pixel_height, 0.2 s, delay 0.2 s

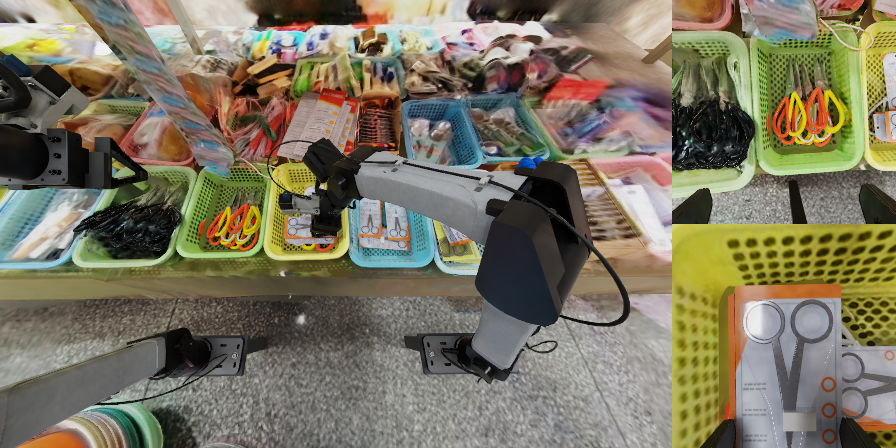R -58 479 249, -43 90 -1, -2 0 100, 63. L -365 247 220, 2 88 47, 100 -2 -1, 92. Camera 575, -1 89 46, 100 1 0

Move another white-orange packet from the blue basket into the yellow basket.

R315230069498501496493 L111174329500500500500
